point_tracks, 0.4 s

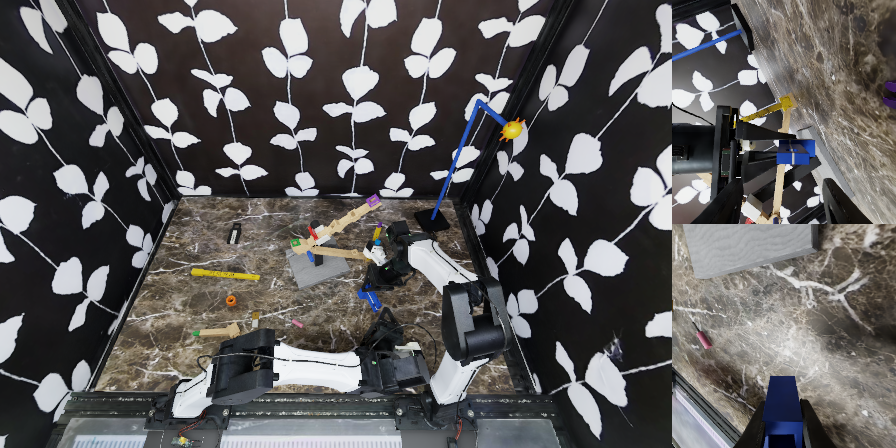R 94 188 889, -53 56 64, 82 13 56, 22. L 119 252 804, 12 -49 86, -43 75 49, 57. Camera 892, 1 -64 -77
0: (394.9, 269.1, 0.813)
1: (362.7, 288.1, 0.878)
2: (373.6, 288.3, 0.901)
10: (381.3, 358.8, 0.701)
11: (373.8, 327.5, 0.823)
12: (388.5, 310.2, 0.785)

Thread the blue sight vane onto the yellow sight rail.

0: (394.9, 269.1, 0.813)
1: (365.6, 288.1, 0.884)
2: (370.8, 288.2, 0.895)
10: (378.1, 346.8, 0.733)
11: (371.6, 317.8, 0.854)
12: (386.0, 301.2, 0.815)
